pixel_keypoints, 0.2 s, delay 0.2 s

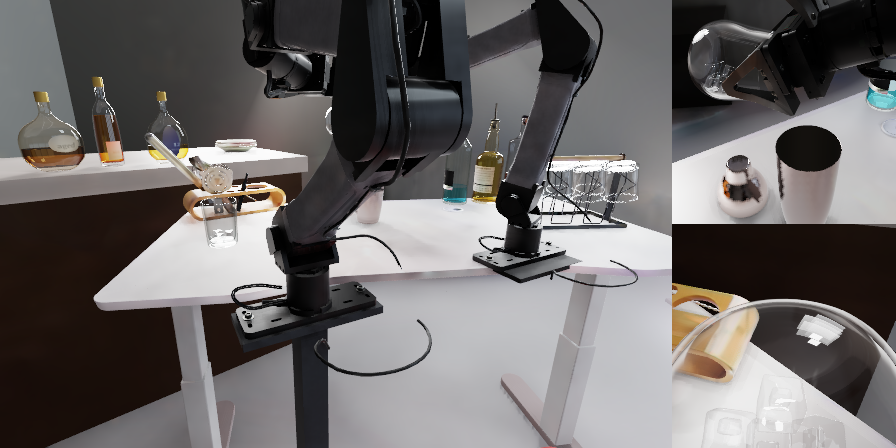R 37 -270 915, -67 22 71, 67 -23 70, 83. L -31 -256 652, 38 -7 92, 92 12 -37, 92. Camera 276, 0 -95 -30

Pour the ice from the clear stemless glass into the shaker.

R558326490511334500526334469 L451263500511295500457297500
